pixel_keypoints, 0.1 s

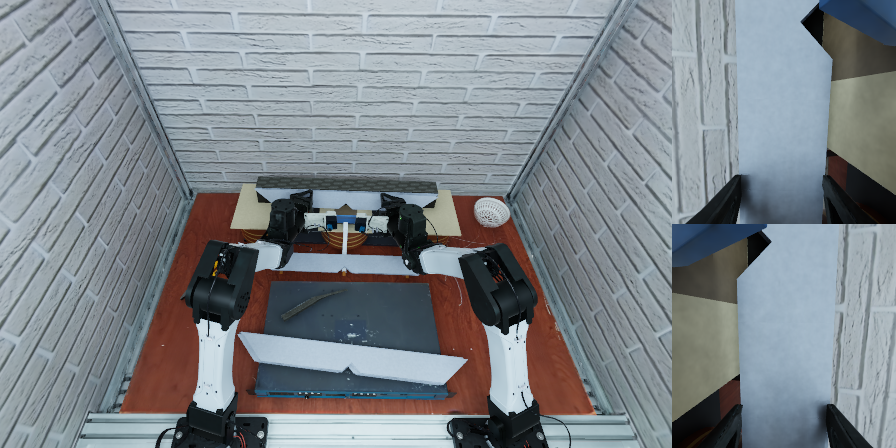R 141 -57 1021, -28 -59 76, 2 -79 -61, 59. L -79 -67 1024, 34 -57 75, -1 79 61, 59. Camera 890, 1 -63 -78

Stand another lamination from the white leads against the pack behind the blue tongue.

R564507500546482494548457504 L457501500474479495473453505
